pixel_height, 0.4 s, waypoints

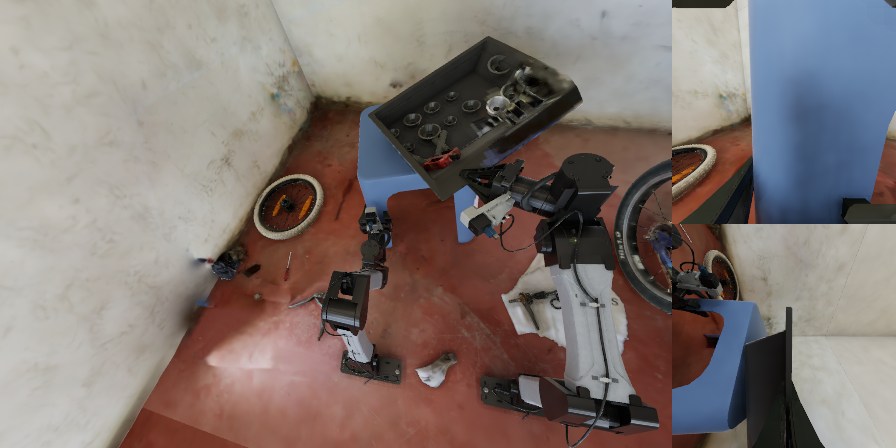R 122 486 377, -77 1 64, 0 -100 1, 4. L -111 755 530, 8 -24 97, 100 2 -8, 59. Camera 998, -27 81 52, 95 32 0

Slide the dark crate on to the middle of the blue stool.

R467168518503515500496 L375206243500500500482
